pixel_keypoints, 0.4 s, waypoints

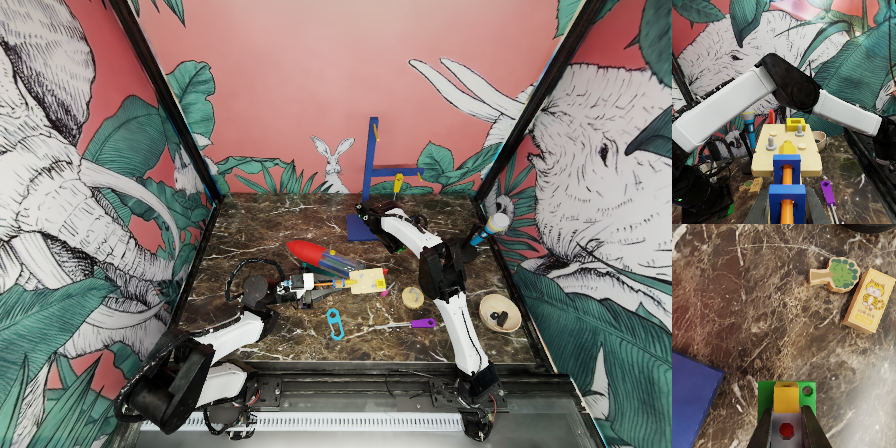R 226 75 994, 50 36 79, 41 70 -58, 17. L 3 150 674, 98 -15 -10, 10 92 -37, 20. Camera 886, 0 -62 -78

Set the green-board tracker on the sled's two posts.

R553516381558521403563525416 L455599500502596506500584495
